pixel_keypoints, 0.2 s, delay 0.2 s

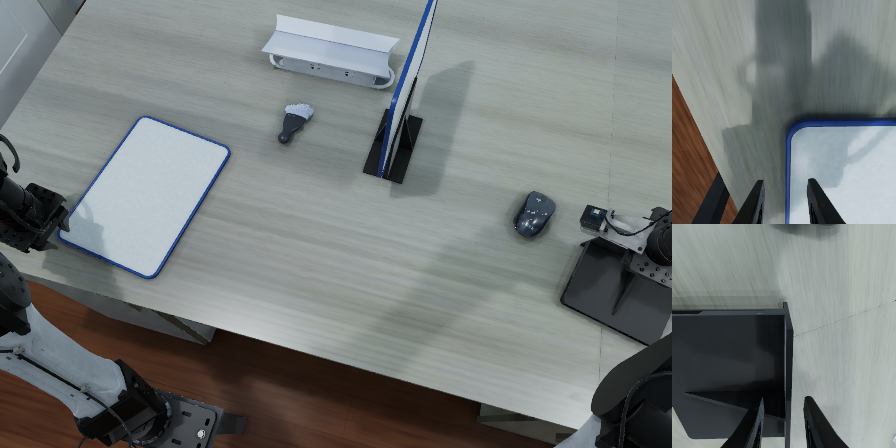R 479 47 760, 13 17 98, 47 -88 9, 31. L -483 21 820, -1 39 92, 40 -84 36, 32. Camera 807, 0 -40 -92

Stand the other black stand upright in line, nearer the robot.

R831531539785563533796527532 L181474500231501499215536501
